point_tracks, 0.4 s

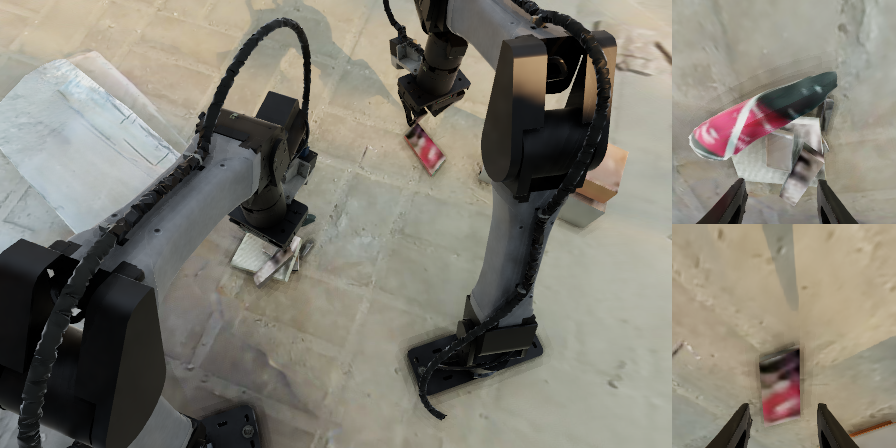R 154 -191 772, -2 39 92, 88 -43 20, 47. L -96 14 667, -1 39 92, 87 46 -19, 50. Camera 697, 2 -38 -92
0: (439.5, 66.4, 0.661)
1: (407.1, 122.8, 0.765)
2: (438.9, 108.6, 0.778)
10: (261.7, 197.9, 0.556)
11: (292.6, 243.7, 0.660)
12: (254.1, 222.4, 0.673)

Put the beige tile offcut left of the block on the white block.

0: (439.3, 66.5, 0.664)
1: (407.0, 122.9, 0.767)
2: (438.9, 108.7, 0.781)
10: (261.5, 197.3, 0.555)
11: (296.2, 230.0, 0.668)
12: (250.1, 234.8, 0.664)
